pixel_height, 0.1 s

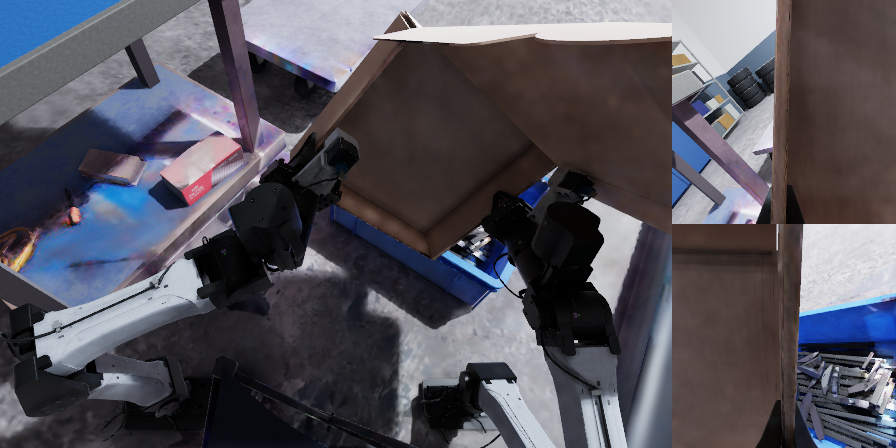R 290 540 370, -1 33 94, 80 57 -19, 6. L -29 432 395, 19 -6 98, 80 59 -12, 7. Camera 884, 1 86 51, 100 -1 0

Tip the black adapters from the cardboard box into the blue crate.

R496207344489496494494 L290160436483488502493
